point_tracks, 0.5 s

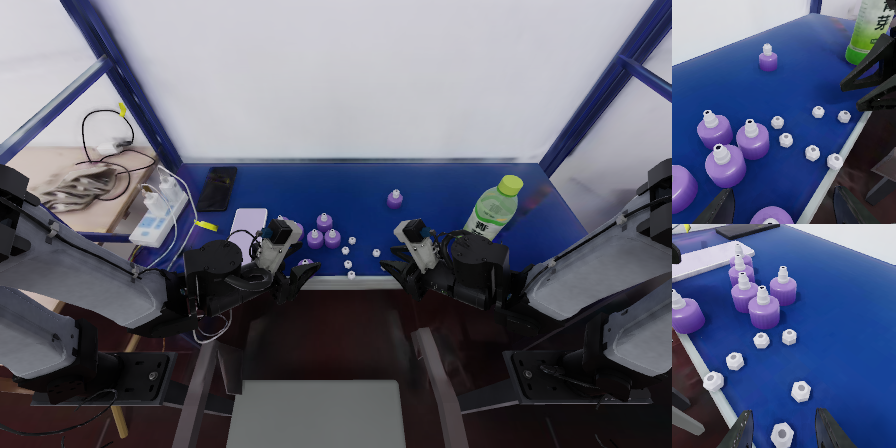R 112 69 578, -70 -22 68, 64 -62 46, 39. L -57 63 545, 75 -28 61, 62 61 -49, 59. Camera 550, -1 -60 -80
0: (447.5, 278.3, 0.497)
1: (382.7, 267.7, 0.565)
2: (398.5, 248.4, 0.592)
10: (248.1, 281.5, 0.473)
11: (318.4, 270.8, 0.526)
12: (294.9, 243.5, 0.565)

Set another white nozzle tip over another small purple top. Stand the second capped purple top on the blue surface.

0: (447.6, 278.3, 0.497)
1: (382.8, 267.8, 0.565)
2: (398.5, 248.5, 0.592)
10: (243.0, 285.0, 0.475)
11: (313.1, 274.0, 0.531)
12: (289.4, 246.8, 0.569)
